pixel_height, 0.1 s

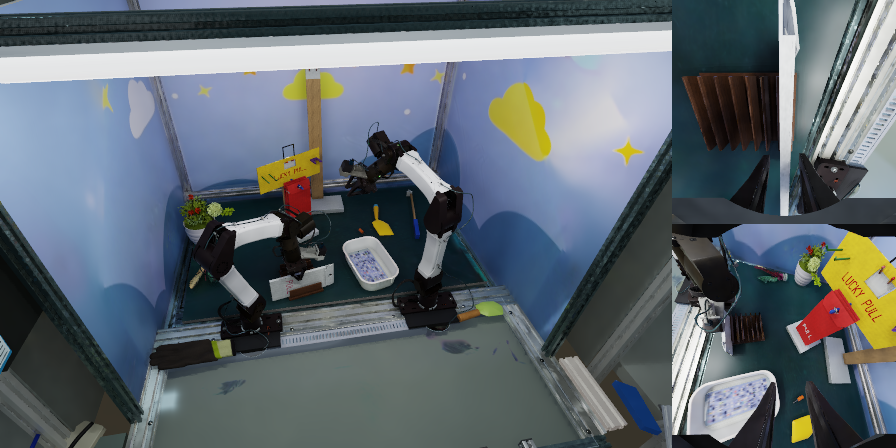R 47 720 1096, -72 69 9, -14 -28 95, 33. L -134 948 908, 10 99 4, 35 0 -94, 32. Camera 1051, 0 62 78, 100 0 0

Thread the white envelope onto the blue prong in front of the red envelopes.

R350190331500500500501 L298276098499500501501
